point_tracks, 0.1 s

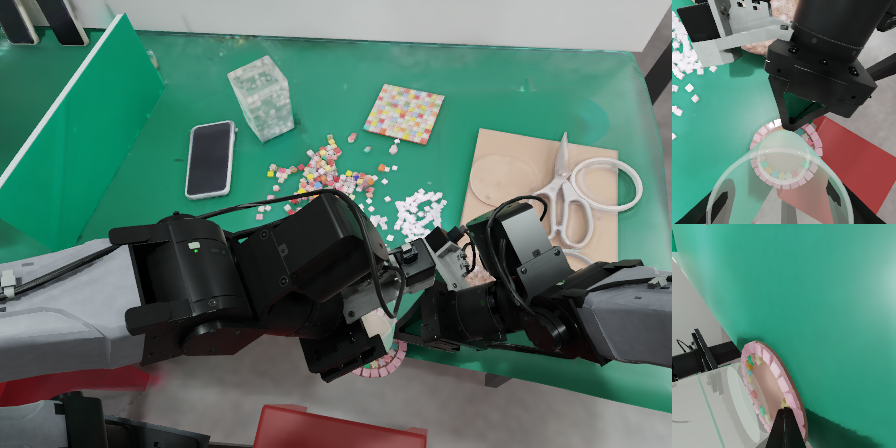R 83 135 540, -70 34 63, 71 31 63, 0. L 29 105 470, 50 28 82, 34 81 -48, 69. Camera 566, -10 -48 -87
0: (488.4, 310.3, 0.465)
1: (396.3, 328.9, 0.534)
2: (405.9, 331.3, 0.546)
10: (301.1, 304.8, 0.372)
11: (377.6, 356.6, 0.449)
12: (348.2, 283.2, 0.492)

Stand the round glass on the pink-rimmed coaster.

0: (490.1, 314.2, 0.466)
1: (399.8, 333.1, 0.537)
2: (409.9, 335.9, 0.549)
10: (307.1, 307.4, 0.384)
11: (376.1, 353.2, 0.465)
12: (350.9, 290.5, 0.502)
